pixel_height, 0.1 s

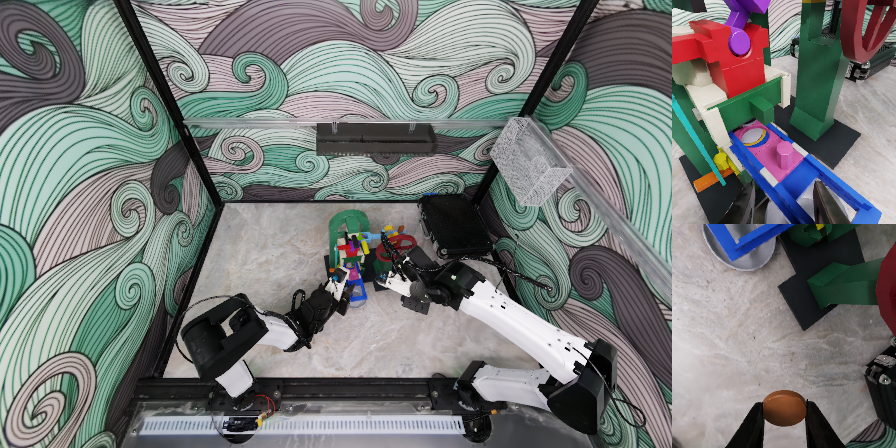R 207 717 352, -6 91 40, 35 -36 87, 29. L 36 779 414, 54 27 79, 82 0 -57, 40. Camera 887, 0 76 64, 100 0 0

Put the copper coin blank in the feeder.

R409293170500500500471 L348282112501500499501
